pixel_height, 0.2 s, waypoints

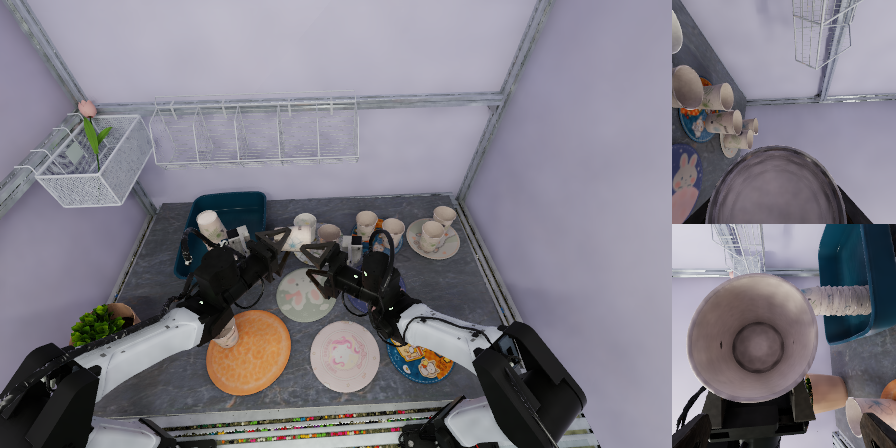R -63 586 394, -86 8 50, 7 100 -3, 92. L -116 568 442, 60 7 80, 8 -100 3, 59. Camera 818, 0 76 66, 100 0 0

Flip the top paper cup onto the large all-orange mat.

R315254260504502509501 L291241257502499490489
